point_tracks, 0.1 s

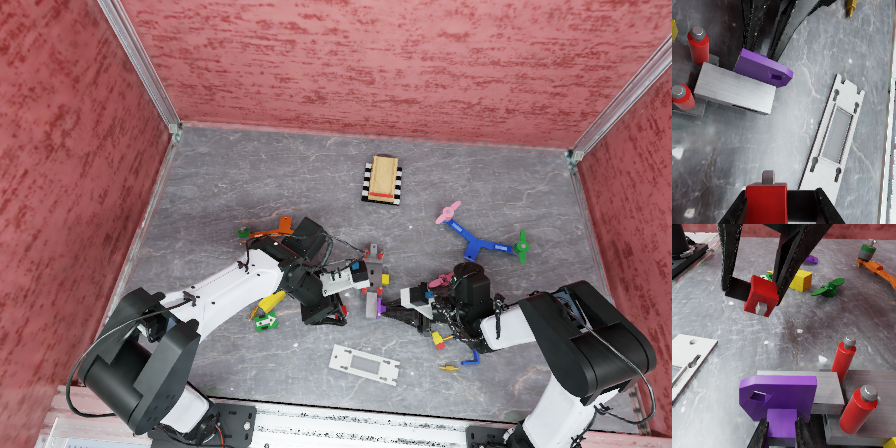R 112 186 798, -96 6 26, 7 -89 46, 15. L 7 184 756, 58 59 57, 15 61 -78, 38. Camera 827, 1 -47 -88
0: (445.0, 309.8, 0.767)
1: (387.4, 318.0, 0.790)
2: (387.5, 301.9, 0.806)
10: (302.5, 284.7, 0.688)
11: (341.7, 325.0, 0.733)
12: (337.2, 302.7, 0.778)

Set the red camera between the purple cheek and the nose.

0: (445.0, 309.8, 0.767)
1: (387.4, 314.4, 0.793)
2: (387.4, 305.3, 0.802)
10: (320.7, 279.3, 0.707)
11: (362.2, 319.1, 0.739)
12: (362.1, 301.5, 0.774)
